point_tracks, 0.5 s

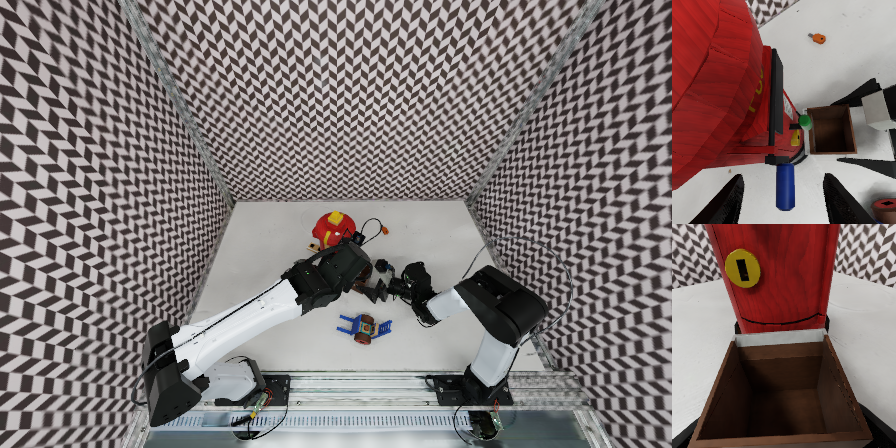R 101 184 798, -85 -16 51, 47 -68 57, 90. L 17 110 658, 17 -11 98, 85 52 -9, 57. Camera 797, -1 -63 -78
0: (399.1, 287.3, 0.738)
1: (358.5, 290.1, 0.767)
2: (371.1, 264.5, 0.829)
10: (334.4, 276.5, 0.541)
11: (353.4, 269.5, 0.654)
12: (330.5, 255.3, 0.661)

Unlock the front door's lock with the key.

0: (409.7, 290.2, 0.721)
1: (367.7, 293.2, 0.750)
2: (379.9, 266.5, 0.812)
10: (334.4, 276.6, 0.541)
11: (353.5, 269.6, 0.655)
12: (330.4, 255.3, 0.662)
